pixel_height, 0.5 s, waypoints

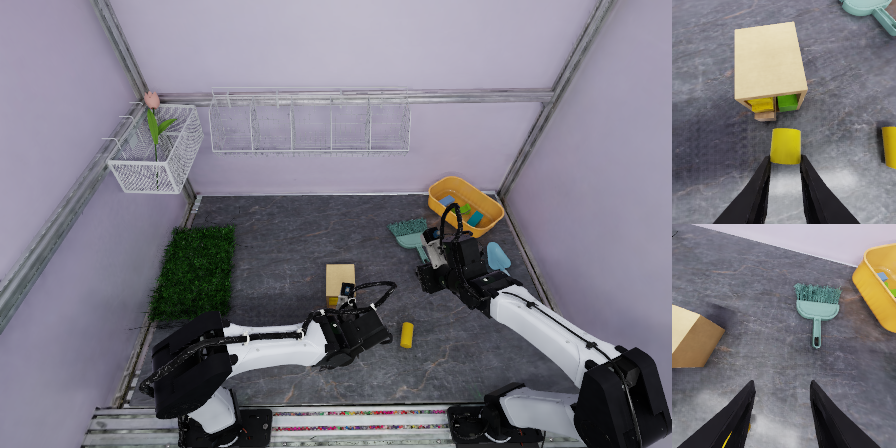R 235 740 464, -24 72 65, 94 0 35, 54. L 19 800 342, 5 77 64, 99 4 -12, 29. Camera 878, 0 77 64, 100 0 0

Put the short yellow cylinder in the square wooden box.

R426269139500500500501 L346315065510486499490
